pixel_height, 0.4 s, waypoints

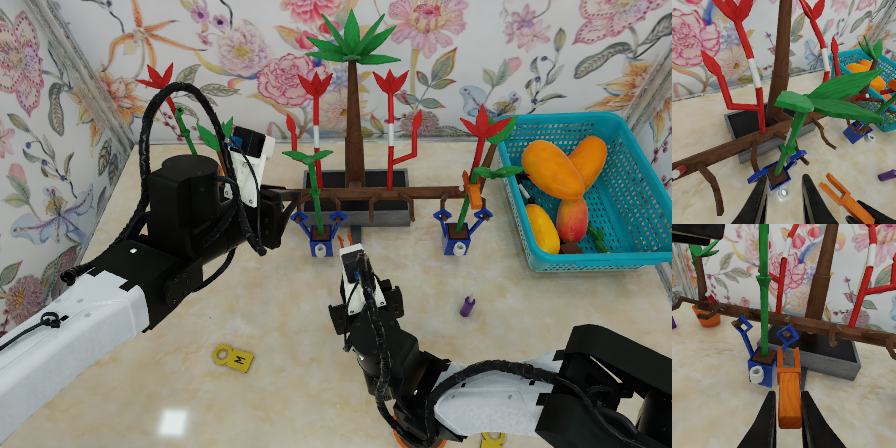R -4 570 335, -22 12 97, 97 -9 23, 13. L -97 472 401, 53 41 74, 84 -16 -51, 26. Camera 710, -4 80 59, 100 5 0

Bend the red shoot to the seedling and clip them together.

R315228206514528508487 L271160228460527474501
